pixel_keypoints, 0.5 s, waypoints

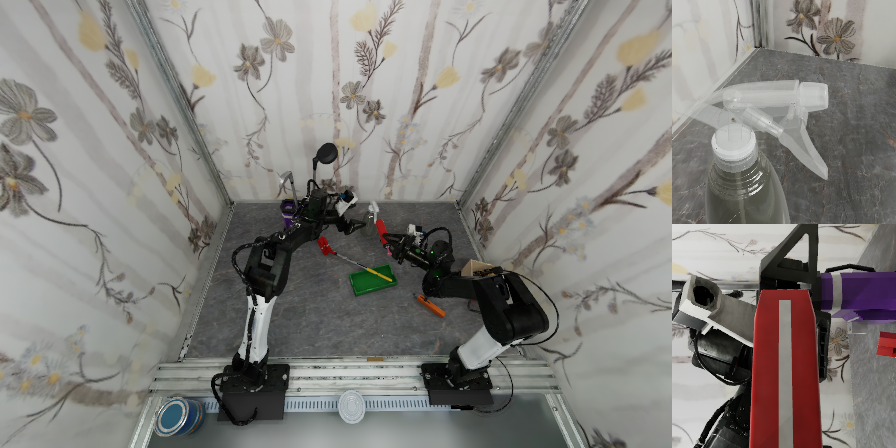R 169 50 849, -80 -48 35, -2 62 79, 27. L 83 -35 946, 91 -6 40, 31 74 -59, 96. Camera 897, 1 -63 -78

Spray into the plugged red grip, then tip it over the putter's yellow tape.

R581549500549520513549525488 L493490507527506504515471511
